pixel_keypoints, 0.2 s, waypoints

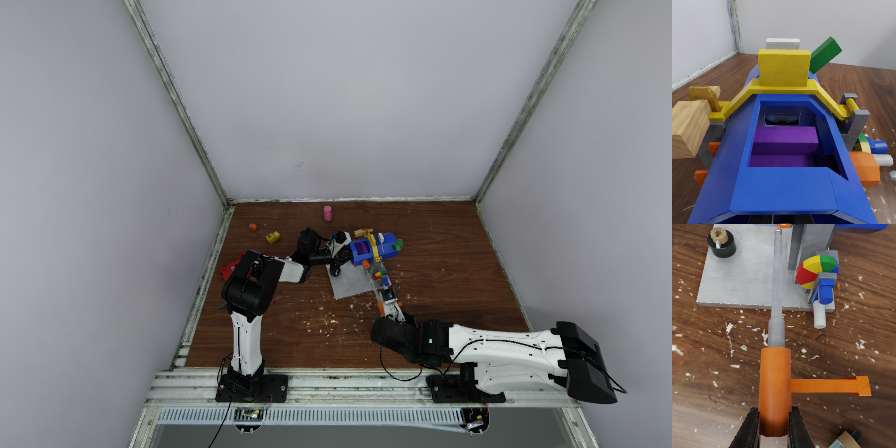R 151 278 797, -14 -7 99, 96 -24 12, 20. L 64 105 951, 95 -5 31, 25 74 -63, 12. Camera 910, -2 -64 -77

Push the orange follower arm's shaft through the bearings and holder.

R565668503546640504555635502 L485549500519546504518540496
